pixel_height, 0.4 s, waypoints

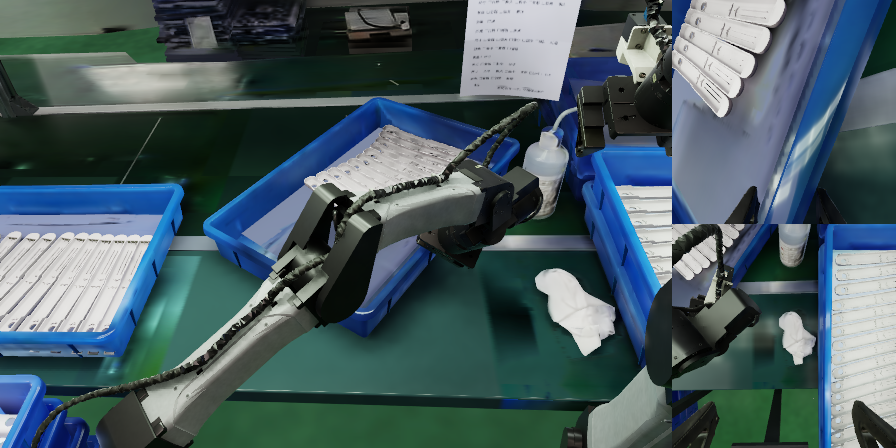R 302 347 504, 3 88 48, 100 0 -7, 93. L 128 644 673, -28 75 61, 84 50 -23, 40. Camera 701, -4 66 75, 100 6 0

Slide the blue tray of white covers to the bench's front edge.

R627147354 L425246057498496504540
